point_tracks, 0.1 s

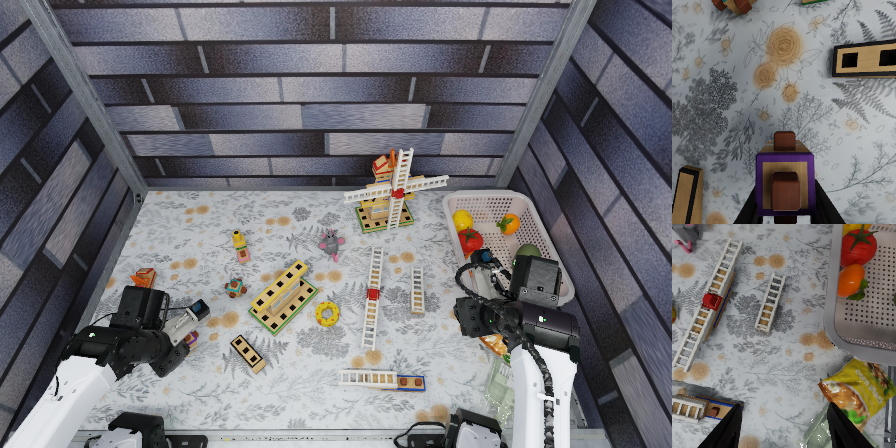R 266 165 730, -10 9 99, 98 -13 11, 58. L -336 261 798, 7 31 95, 71 65 -26, 31. Camera 874, 0 -64 -77
0: (505.5, 317.7, 0.611)
1: (452.9, 311.4, 0.726)
2: (490.3, 305.1, 0.735)
10: (148.6, 346.3, 0.684)
11: (186.6, 354.7, 0.792)
12: (172.4, 337.3, 0.805)

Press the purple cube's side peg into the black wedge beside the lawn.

0: (505.5, 317.7, 0.611)
1: (452.8, 311.3, 0.726)
2: (490.3, 305.1, 0.735)
10: (165.2, 341.8, 0.678)
11: (186.9, 347.7, 0.789)
12: (182.7, 339.3, 0.794)
